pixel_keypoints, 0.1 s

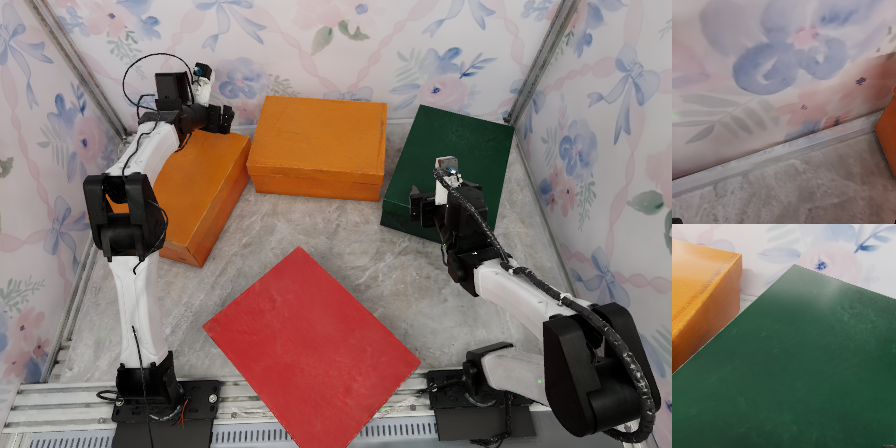R 219 -77 849, -3 -63 77, 99 -13 -7, 94. L -314 -290 1017, 16 -38 91, 97 25 -6, 93. Camera 858, -1 -53 -85

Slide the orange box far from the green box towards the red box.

R615499500 L359343503403342501360325504
